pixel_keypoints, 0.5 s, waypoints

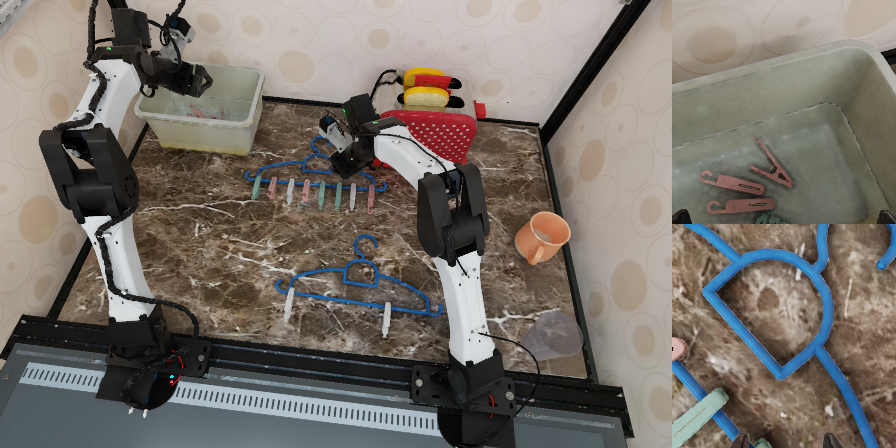R 10 -143 994, -36 14 92, 73 -58 37, 35. L -335 -347 932, 30 -25 92, 91 36 -20, 84. Camera 837, 3 -51 -86

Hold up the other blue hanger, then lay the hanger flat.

R522379524491406517508388520 L322273500378291499340270501
